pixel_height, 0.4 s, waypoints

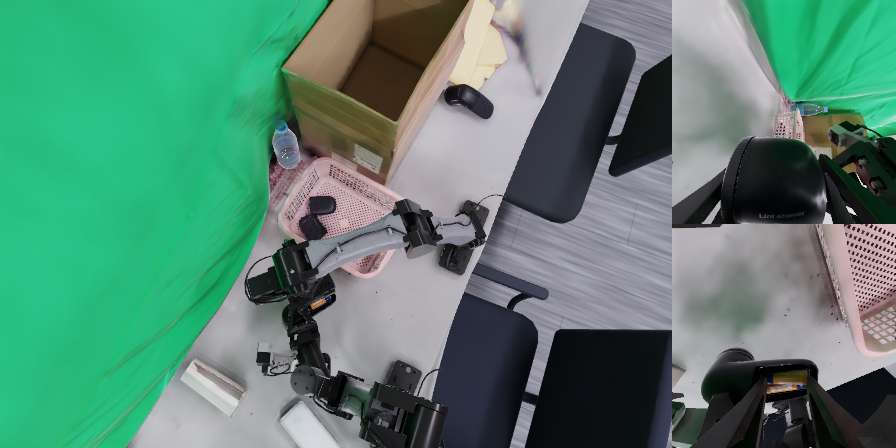R -48 1070 138, 14 99 -8, 89 -9 45, 44. L -99 1104 95, -37 24 90, 4 -96 27, 76. Camera 1200, 0 96 27, 100 0 0

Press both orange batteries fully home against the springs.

R311299126494500508499 L296313101498507509459
